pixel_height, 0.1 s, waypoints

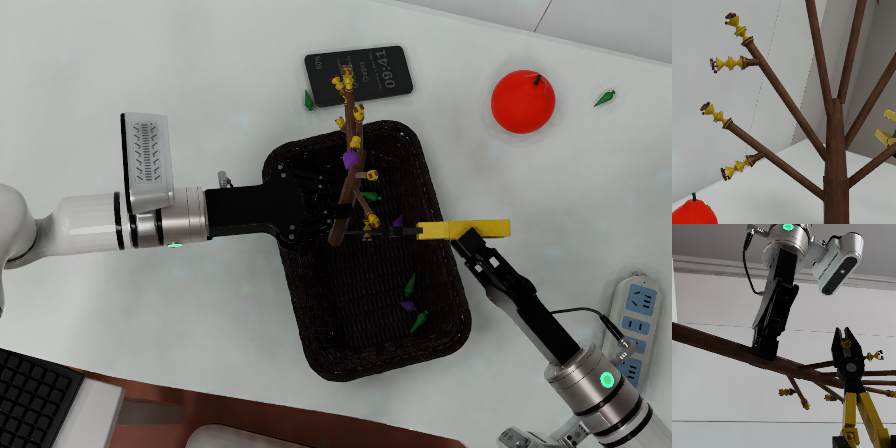R 125 724 161, -65 -14 74, 3 -99 -16, 31. L 3 783 220, 98 17 14, 17 -21 -96, 15. Camera 1005, 0 97 24, 100 0 0

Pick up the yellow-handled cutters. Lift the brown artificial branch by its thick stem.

R469245281500500500516 L339202222500500500485
